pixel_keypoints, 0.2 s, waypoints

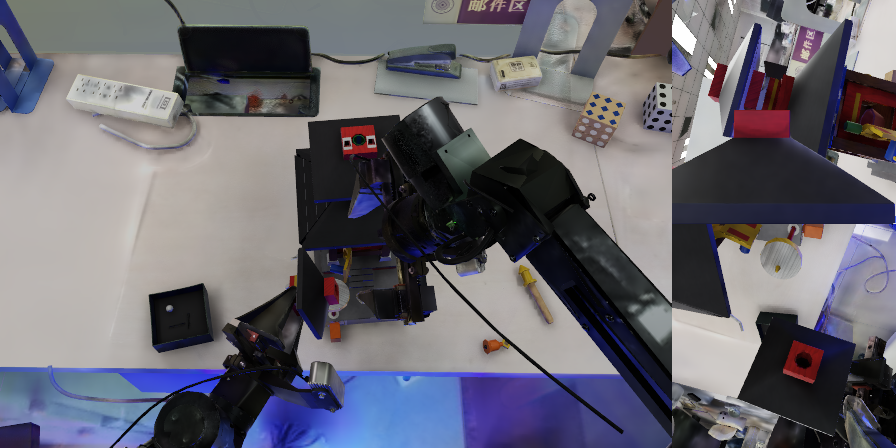R 26 32 656, -47 27 84, 10 96 -26, 84. L -46 89 708, 48 -77 41, 23 57 79, 32. Camera 862, -1 -48 -88

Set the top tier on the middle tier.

R590507500525491508530632494 L419754499481626486473603495
